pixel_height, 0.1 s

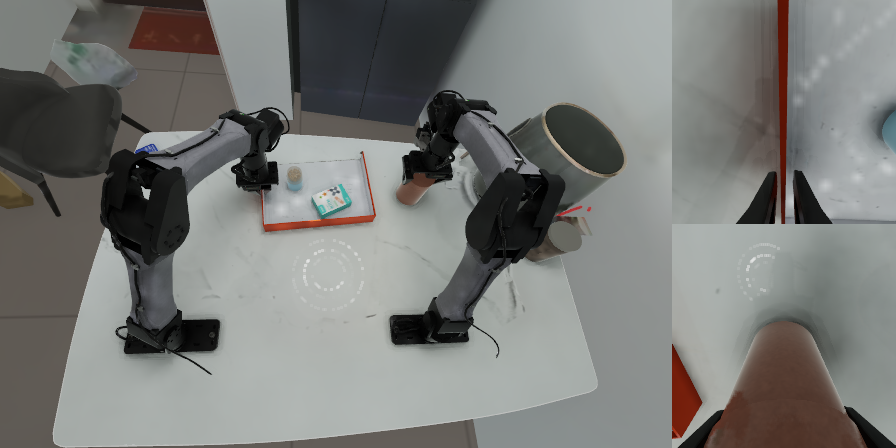R 297 640 404, 0 100 -1, 100 0 4, 78. L -139 692 376, -1 100 -1, 99 1 14, 14. Camera 732, 9 92 38, 100 -10 0

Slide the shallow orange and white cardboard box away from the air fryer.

R419179095501500500494 L262191040500500500489
